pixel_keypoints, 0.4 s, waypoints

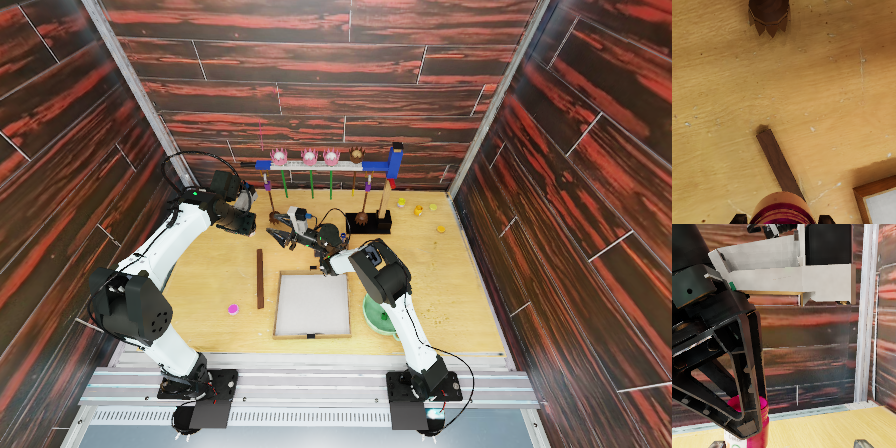R -195 -2 835, -92 -38 -7, 26 -75 61, 55. L -275 9 836, 12 23 97, 96 22 -17, 31. Camera 859, 2 -63 -78

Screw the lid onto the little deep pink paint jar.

R471523522431523510439492517 L392484482416497489409495483
